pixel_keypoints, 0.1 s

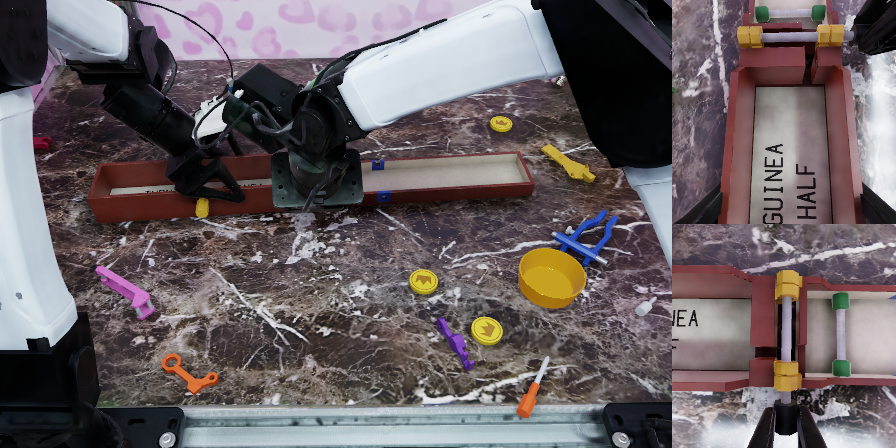R -25 -34 726, -3 23 97, 100 -6 5, 14. L -137 -65 767, 64 50 58, 7 72 -69, 72. Camera 540, -2 -70 -72

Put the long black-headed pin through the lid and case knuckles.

R479414507469460506492457506 L330352500400461503403400497
